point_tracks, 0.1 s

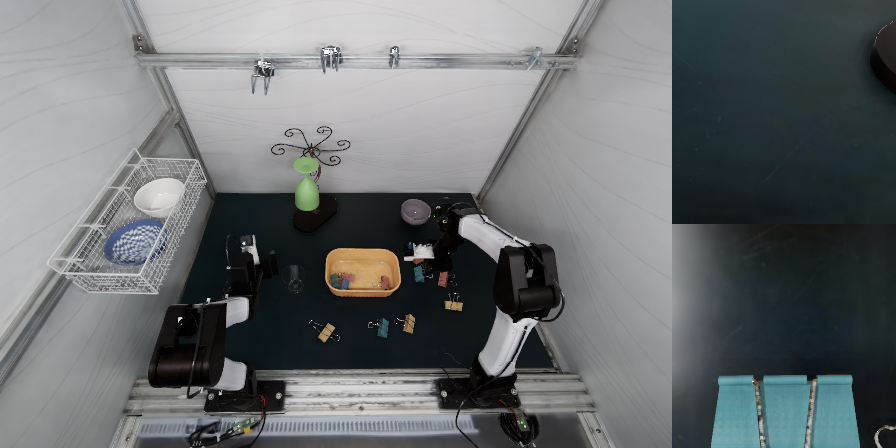R 299 148 927, -23 66 72, 6 -73 68, 17. L -253 105 924, -6 -42 90, 99 -11 1, 88. Camera 880, 1 -64 -77
0: (445.8, 247.3, 0.840)
1: (428.2, 273.9, 0.914)
2: (426.4, 264.5, 0.939)
10: (250.9, 278.0, 0.816)
11: (275.1, 254.1, 0.925)
12: (242.2, 258.0, 0.923)

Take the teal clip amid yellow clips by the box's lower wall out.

0: (444.3, 253.6, 0.863)
1: (428.0, 276.6, 0.944)
2: (426.9, 271.2, 0.958)
10: (250.9, 277.9, 0.816)
11: (275.1, 254.1, 0.925)
12: (242.1, 257.9, 0.923)
